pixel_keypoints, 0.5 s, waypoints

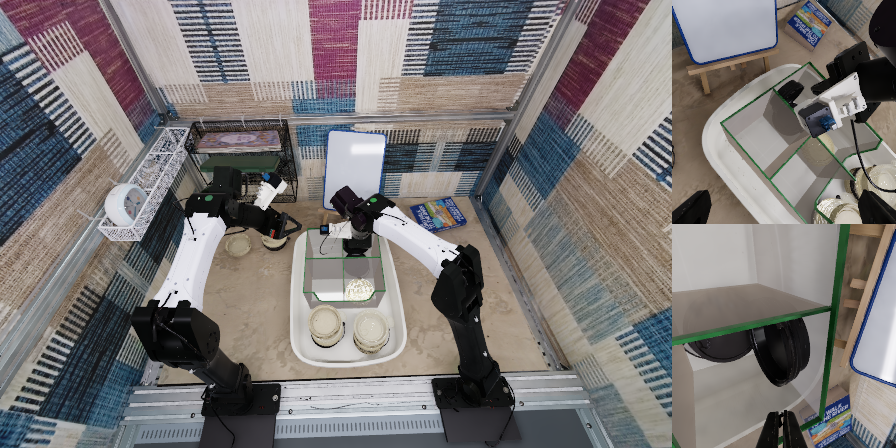R 72 39 901, 3 23 97, 2 -97 23, 0. L -133 -7 773, 69 11 72, 67 29 -68, 92. Camera 891, -2 -64 -77

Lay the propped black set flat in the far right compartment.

R525499516521517514522508514 L411488500464506496440487504
